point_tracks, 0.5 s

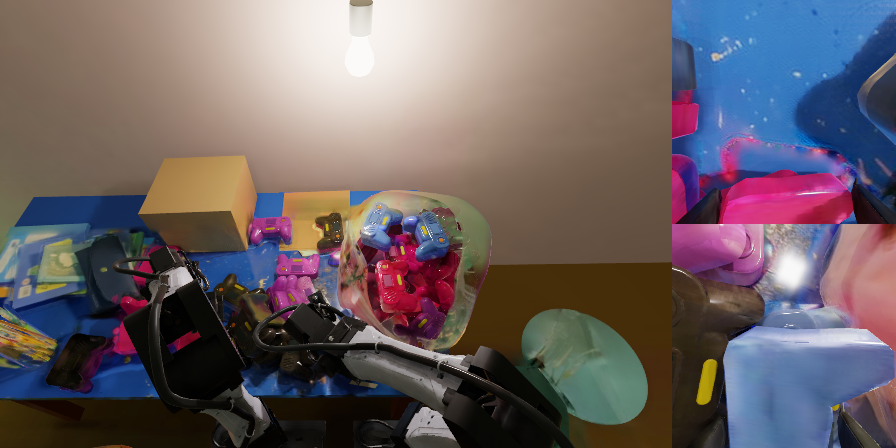R 11 257 782, 8 19 98, 89 -45 2, 66. L -325 228 849, -14 50 85, 97 -11 23, 80. Camera 817, -3 -64 -77
0: (336.9, 350.2, 0.664)
1: (323.6, 351.0, 0.781)
2: (358.8, 332.8, 0.782)
10: (188.2, 304.3, 0.747)
11: (220.7, 316.4, 0.861)
12: (176.4, 323.6, 0.838)

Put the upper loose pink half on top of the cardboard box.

0: (332.6, 355.3, 0.655)
1: (322.3, 351.8, 0.775)
2: (357.6, 334.8, 0.771)
10: (171.1, 275.8, 0.689)
11: (206.0, 293.1, 0.802)
12: (163.3, 299.3, 0.782)
